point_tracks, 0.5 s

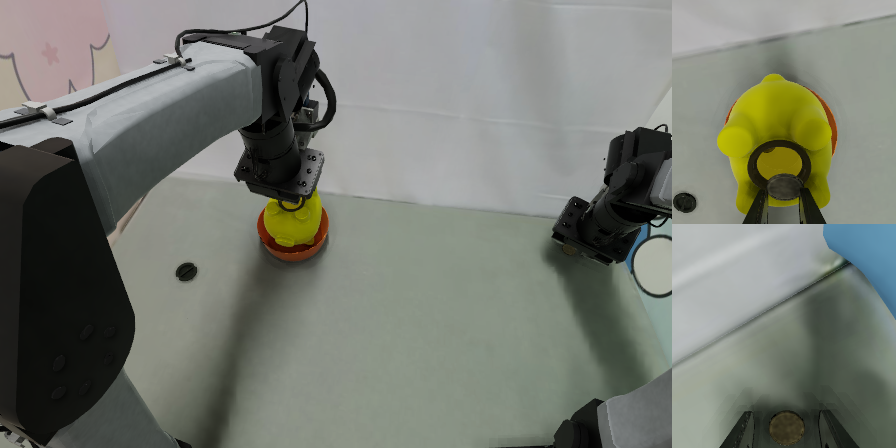R 411 35 650, 19 33 93, 80 50 -34, 41. L -68 -42 556, 4 38 92, 96 25 -15, 21. Camera 561, 1 -57 -82
0: (607.5, 220.7, 0.539)
1: (556.4, 235.1, 0.660)
2: (592.2, 253.2, 0.640)
10: (273.9, 149.6, 0.446)
11: (302.9, 199.1, 0.553)
12: (277.0, 192.4, 0.559)

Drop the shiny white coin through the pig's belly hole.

0: (607.0, 222.6, 0.539)
1: (555.9, 237.2, 0.660)
2: (591.2, 255.1, 0.640)
10: (270.0, 143.4, 0.443)
11: (297.3, 192.1, 0.552)
12: (278.0, 187.1, 0.557)
